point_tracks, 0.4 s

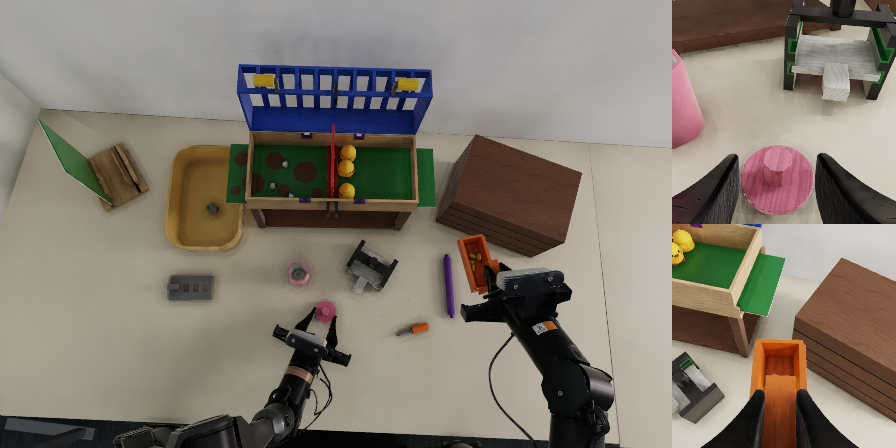R 257 79 721, -17 -54 82, 98 -18 9, 16. L -27 199 948, 32 -67 67, 93 37 -7, 40. Camera 1002, 3 -28 -96
0: (534.3, 326.8, 0.622)
1: (483.9, 274.5, 0.719)
2: (504.8, 270.3, 0.722)
10: (302.9, 367.1, 0.867)
11: (336.6, 322.6, 0.945)
12: (310.5, 311.9, 0.950)

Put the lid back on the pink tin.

0: (534.2, 326.9, 0.622)
1: (488.5, 273.6, 0.720)
2: (500.2, 271.3, 0.722)
10: (305.5, 359.8, 0.877)
11: (339.0, 317.2, 0.957)
12: (313.4, 306.2, 0.961)
